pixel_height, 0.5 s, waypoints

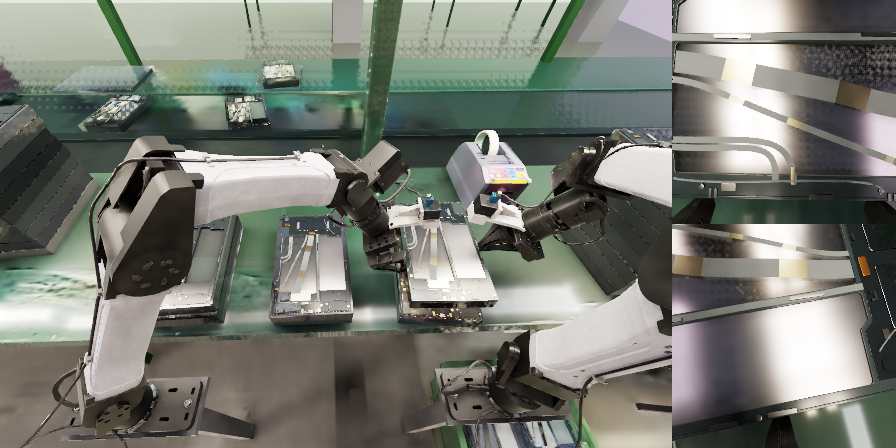R 305 460 326, -50 86 13, 21 -3 98, 0. L 130 471 328, 56 83 -3, -4 -1 -100, 94. Camera 557, 0 77 64, 100 -1 0

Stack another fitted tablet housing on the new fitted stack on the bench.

R454234142497500522500 L391228143509503485501
